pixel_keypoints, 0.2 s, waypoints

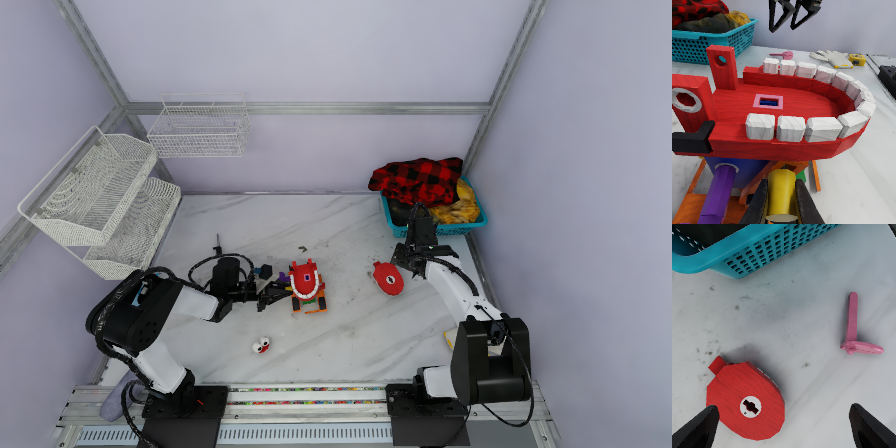R 236 116 872, 15 16 98, 92 35 -20, 91. L -140 193 856, 95 3 32, 19 74 -65, 17. Camera 883, 1 -62 -79

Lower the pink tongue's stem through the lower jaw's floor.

R592549526570547521602566520 L410600500453602506452594493
